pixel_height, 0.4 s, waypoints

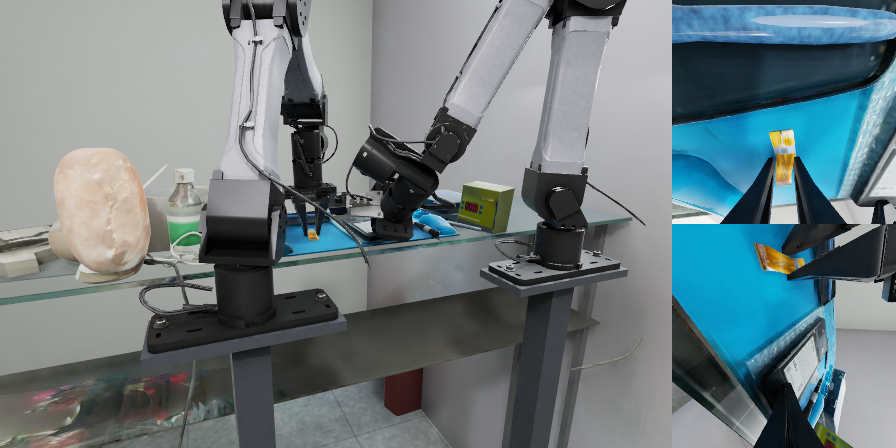R 79 193 711, -24 61 75, 2 -77 64, 0. L -50 206 752, 4 100 -2, 98 -4 22, 22. Camera 222, 0 25 97, 100 0 0

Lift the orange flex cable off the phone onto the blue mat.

R377225035493498492500 L312230015501501504521
